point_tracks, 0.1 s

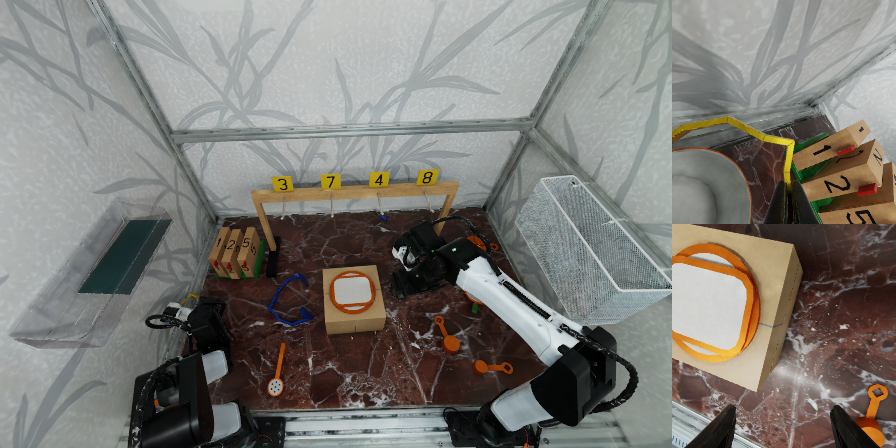R 182 178 751, -26 49 83, 93 -11 35, 63. L -402 229 830, -57 -39 73, 42 -89 -14, 5. Camera 869, -3 -65 -76
0: (426.1, 274.7, 0.651)
1: (389.6, 292.5, 0.736)
2: (415.3, 286.4, 0.766)
10: (212.0, 326.2, 0.742)
11: (203.9, 296.4, 0.828)
12: (200.9, 303.6, 0.831)

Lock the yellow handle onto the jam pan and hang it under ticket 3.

0: (426.1, 274.7, 0.651)
1: (389.4, 292.6, 0.736)
2: (415.4, 286.4, 0.766)
10: (212.2, 329.3, 0.741)
11: (203.9, 297.2, 0.822)
12: (201.5, 302.6, 0.826)
